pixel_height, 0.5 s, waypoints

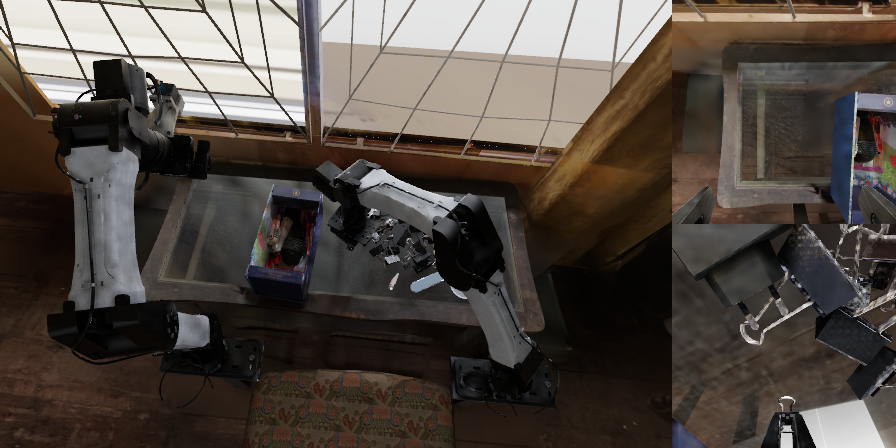R 54 835 426, 2 100 -3, 83 -3 -56, 10. L -274 557 444, 3 88 48, 100 2 -9, 95. Camera 867, 1 87 50, 100 -2 0

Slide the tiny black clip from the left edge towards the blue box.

R345257043502463503495
